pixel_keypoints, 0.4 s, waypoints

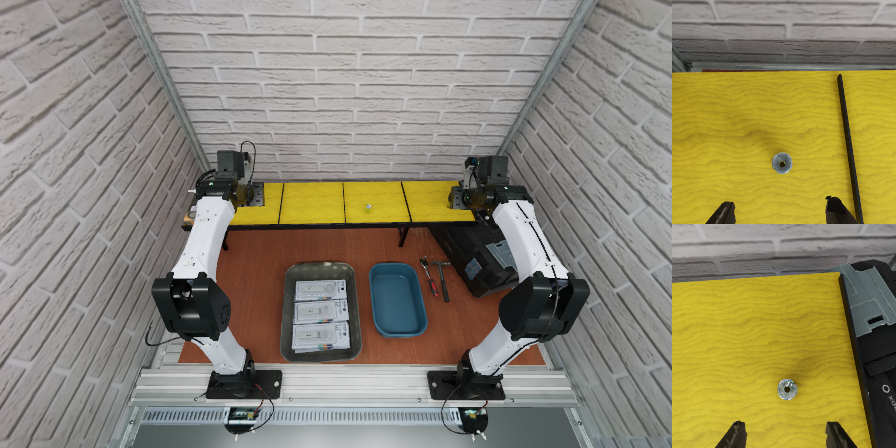R 383 -80 850, 2 -9 100, 100 3 -2, 47. L -256 -90 836, -1 -9 100, 100 0 1, 46. Camera 886, 1 -63 -78

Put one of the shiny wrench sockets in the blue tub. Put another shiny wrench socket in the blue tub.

R633470556607469549625469549 L410461555430462548413461548
